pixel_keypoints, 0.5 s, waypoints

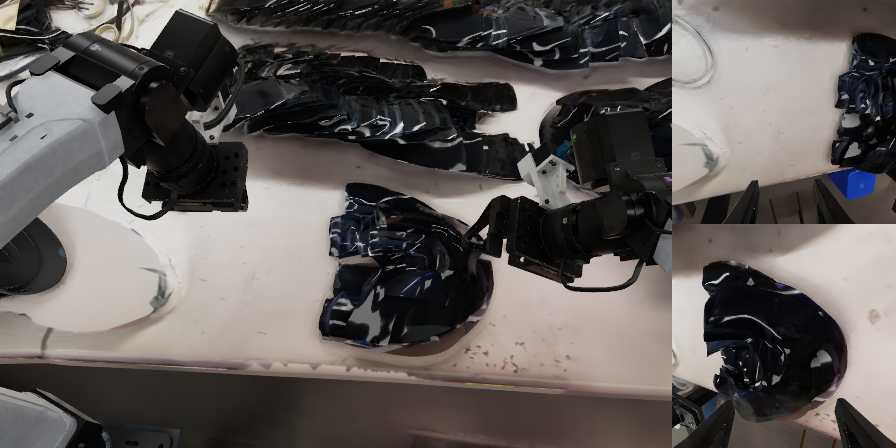R 193 31 666, -46 19 86, 86 33 39, 74. L -129 -24 633, 18 34 92, 98 2 -20, 40. Camera 723, 2 -41 -91

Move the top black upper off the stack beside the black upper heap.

R720519536612529525664562526 L362412528425487519382487518
